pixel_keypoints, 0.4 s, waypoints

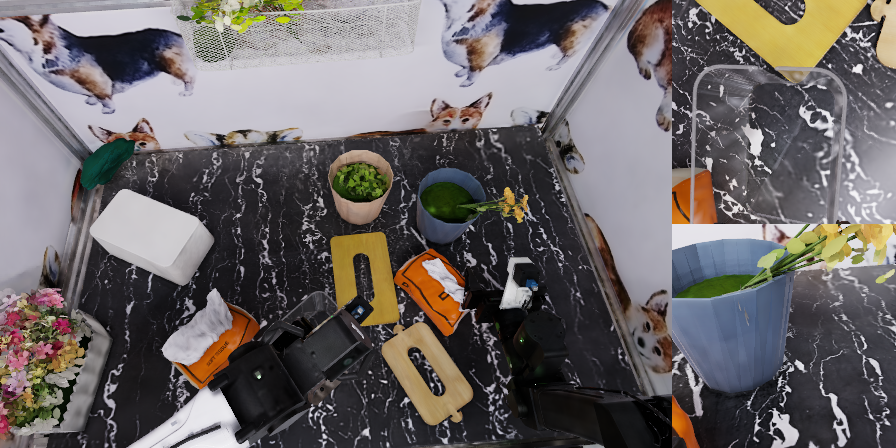R 301 92 794, -4 -74 67, 100 -2 4, 93. L -31 192 653, 11 4 99, 70 70 -11, 49. Camera 843, -2 -47 -88

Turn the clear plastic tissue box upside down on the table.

R678658500 L489692567514722536483670556
